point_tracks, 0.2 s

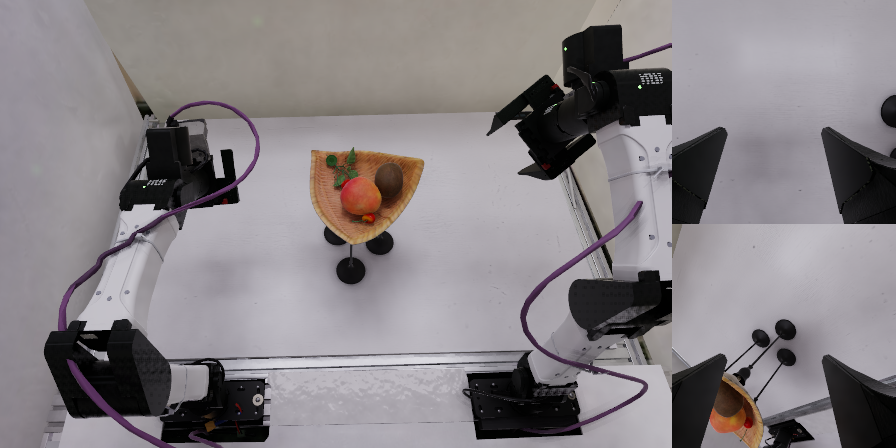R 311 -134 716, -2 -2 100, 63 78 3, 87. L -253 -66 826, 0 -27 96, 100 -9 -3, 87. Camera 888, -2 -50 -87
0: (548.2, 135.1, 0.596)
1: (492.8, 124.8, 0.714)
2: (530.0, 171.9, 0.718)
10: (192.0, 204.5, 0.710)
11: (238.0, 189.3, 0.825)
12: (186.6, 194.0, 0.827)

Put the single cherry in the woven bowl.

0: (550.1, 131.4, 0.605)
1: (496.1, 123.3, 0.725)
2: (533.0, 170.4, 0.725)
10: (192.1, 204.4, 0.710)
11: (238.2, 189.1, 0.825)
12: (186.4, 193.9, 0.827)
